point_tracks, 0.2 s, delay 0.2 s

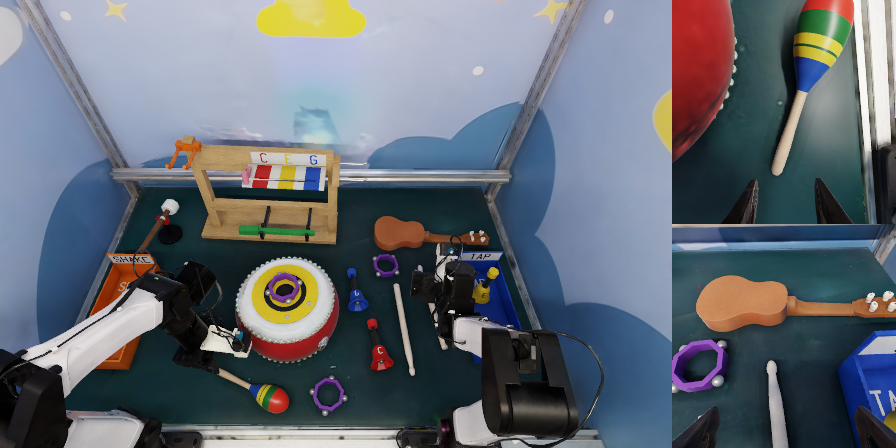R 251 127 952, 2 -31 95, 100 3 -2, 95. L -253 291 809, 28 72 63, -16 68 -71, 40. Camera 893, 1 -64 -77
0: (447.8, 298.2, 0.838)
1: (412.7, 273.8, 0.953)
2: (458.6, 275.2, 0.951)
10: (188.0, 329.3, 0.733)
11: (212.0, 373.7, 0.787)
12: (223.0, 347.2, 0.830)

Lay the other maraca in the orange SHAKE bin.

0: (447.8, 298.2, 0.838)
1: (412.7, 273.7, 0.953)
2: (458.6, 275.1, 0.951)
10: (196.7, 337.3, 0.726)
11: (220.6, 380.9, 0.782)
12: (235.8, 353.9, 0.820)
